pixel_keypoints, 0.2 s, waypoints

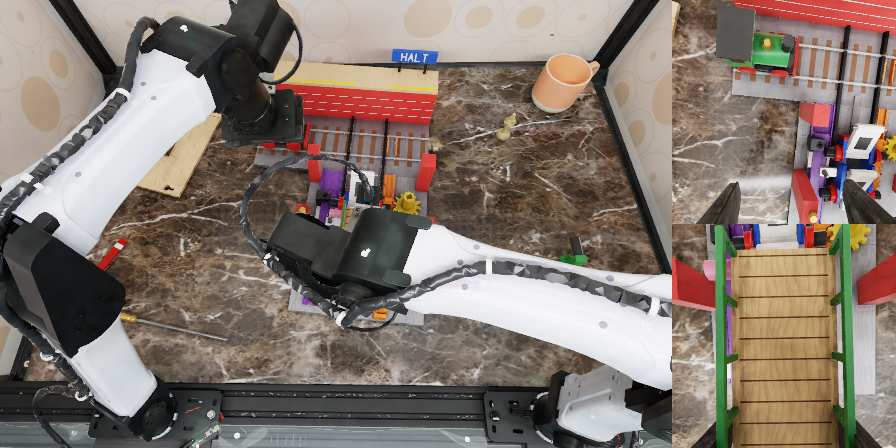R 29 70 587, 3 9 100, 99 14 -4, 66. L -98 -141 632, 10 10 99, 99 -4 -10, 68. Camera 702, -3 -43 -90

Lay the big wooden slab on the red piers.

R518528552497529537526536546 L410319539455355540398369525
